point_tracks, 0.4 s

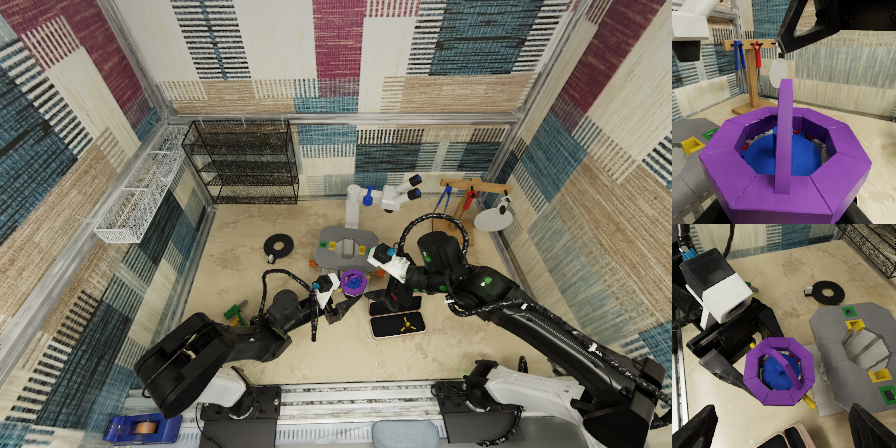R 94 132 681, -76 12 63, 35 -75 56, 86. L 38 175 754, 89 -35 28, 45 69 -57, 56. Camera 884, -1 -63 -77
0: (422.9, 279.1, 0.605)
1: (368.9, 298.8, 0.651)
2: (380.7, 261.0, 0.711)
10: (308.8, 309.5, 0.720)
11: (357.4, 301.9, 0.733)
12: (343.6, 278.4, 0.776)

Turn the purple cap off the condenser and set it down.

0: (423.1, 280.3, 0.605)
1: (369.6, 300.9, 0.651)
2: (381.4, 263.2, 0.712)
10: (308.8, 309.6, 0.720)
11: (356.7, 300.8, 0.734)
12: (344.1, 279.4, 0.774)
